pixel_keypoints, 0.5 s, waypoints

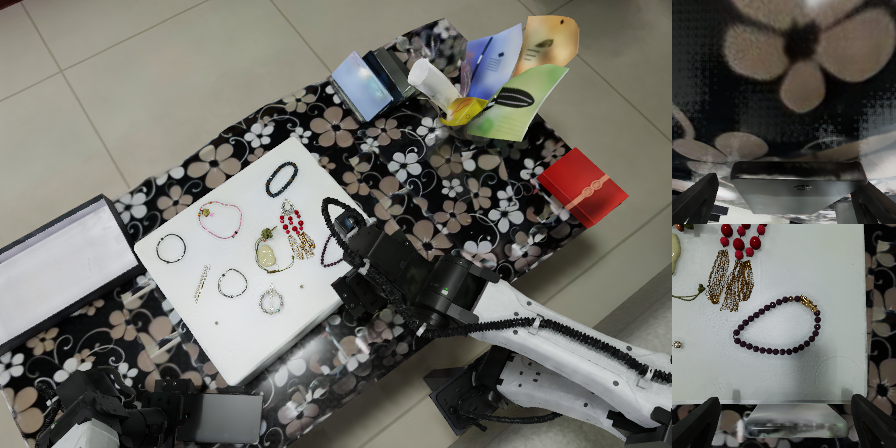R 45 72 719, -32 -6 94, 77 -60 22, 94. L -253 344 748, 31 32 89, -2 -94 35, 94. Camera 837, 1 -34 -94

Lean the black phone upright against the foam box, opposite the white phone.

R566593509524589520546561500 L306806500357770487354819516
